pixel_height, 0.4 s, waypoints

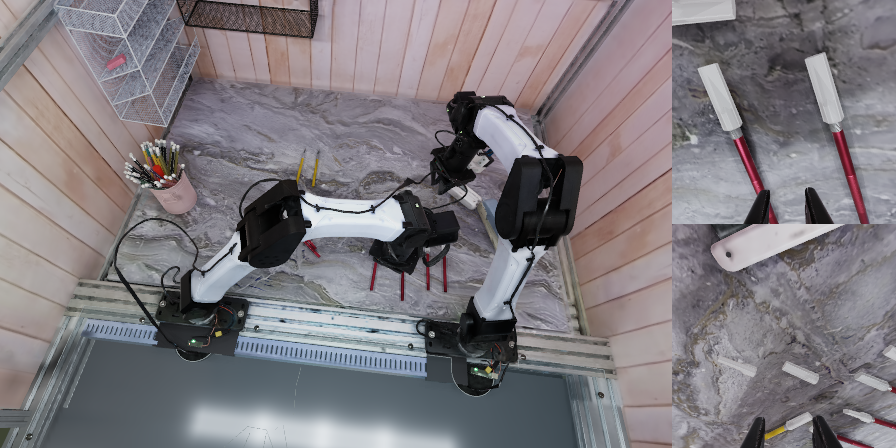R 275 749 511, -13 99 -6, 37 0 -93, 24. L 146 803 328, 0 100 10, 89 5 -44, 20. Camera 850, 2 88 47, 100 -2 0

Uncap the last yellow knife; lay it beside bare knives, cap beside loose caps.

R439186101500500500501 L385243067517545483502
